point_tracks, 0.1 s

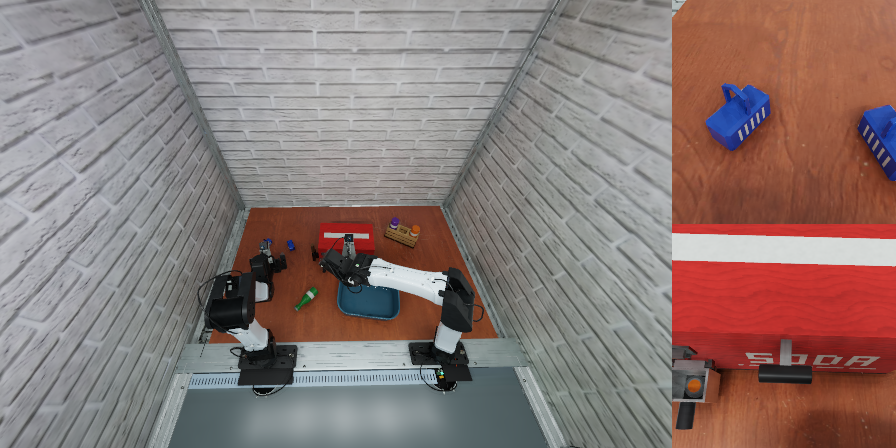R 44 141 831, 1 -10 99, 100 1 -1, 60. L -291 144 969, -15 -41 90, 99 -11 11, 94. Camera 906, 0 -63 -77
0: (348.9, 270.3, 0.712)
1: (337.0, 260.4, 0.832)
2: (357.7, 260.6, 0.831)
10: (267.4, 272.4, 0.860)
11: (284.0, 254.5, 0.975)
12: (258.2, 257.7, 0.962)

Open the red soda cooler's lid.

0: (348.2, 267.7, 0.750)
1: (336.9, 258.6, 0.869)
2: (356.8, 258.9, 0.869)
